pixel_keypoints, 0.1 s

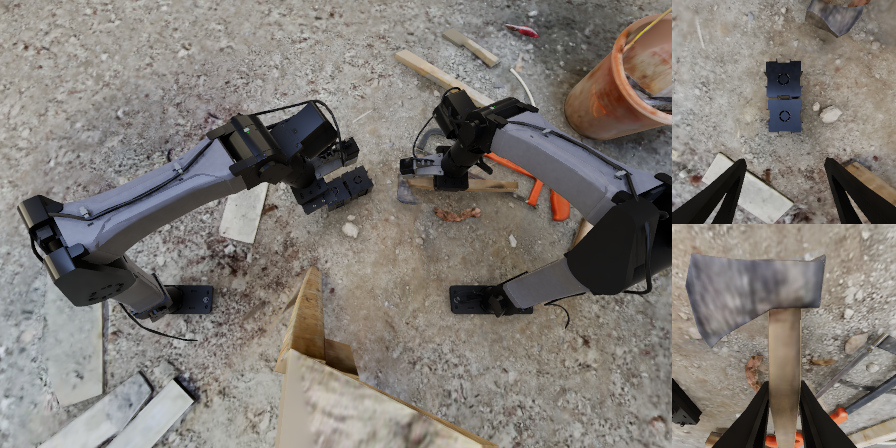R 258 -104 673, 1 26 97, 6 -96 26, 30. L -38 -88 585, 29 6 95, 43 88 -19, 86. Camera 714, 0 -20 -98

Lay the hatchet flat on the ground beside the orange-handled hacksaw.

R612417554593451552592439540 L460420506493469506474412504
